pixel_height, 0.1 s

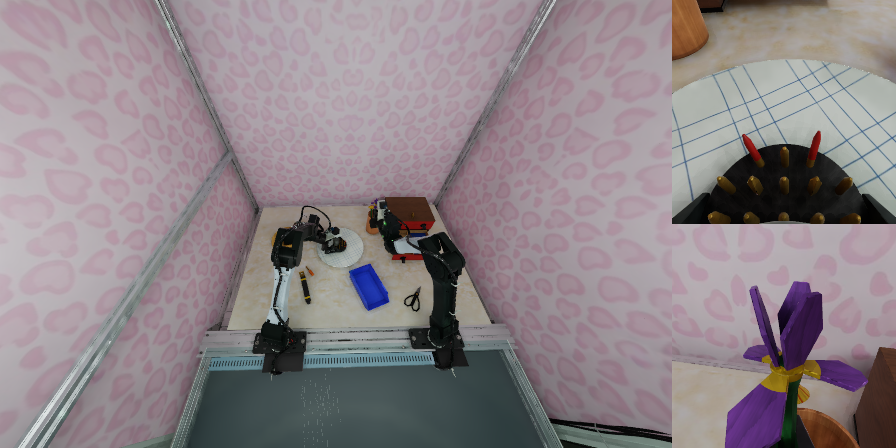R 199 727 694, -21 11 97, 98 0 21, 8. L 14 864 579, 88 47 -5, -6 0 -100, 76. Camera 887, 0 77 64, 100 1 0

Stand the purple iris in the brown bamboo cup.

R375211160500500500528 L339245023500500500489
